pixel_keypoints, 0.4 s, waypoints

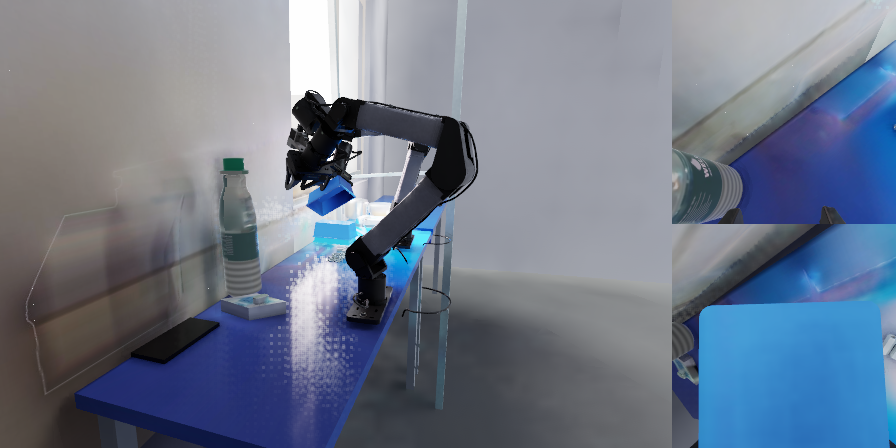R -19 -109 1337, -28 92 -28, 64 40 66, 78. L -101 -98 966, -48 54 69, 81 -2 58, 42. Camera 350, 0 -98 -19

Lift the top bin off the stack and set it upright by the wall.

R497413474484443457498456425 L505413557495440567474434580
